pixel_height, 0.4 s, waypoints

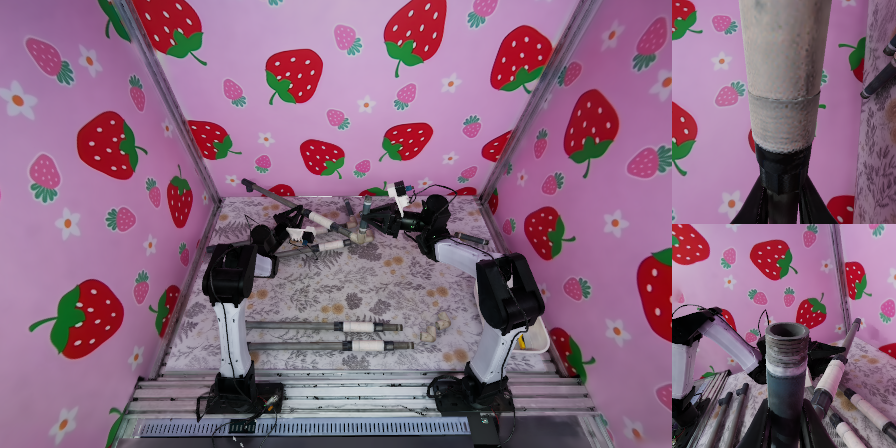R 79 614 541, -99 -7 12, 10 30 95, 21. L -136 728 669, 57 -13 81, 17 98 4, 22. Camera 894, -1 77 64, 100 2 0

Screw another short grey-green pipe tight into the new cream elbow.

R367218268492541486479 L301211166500500500478
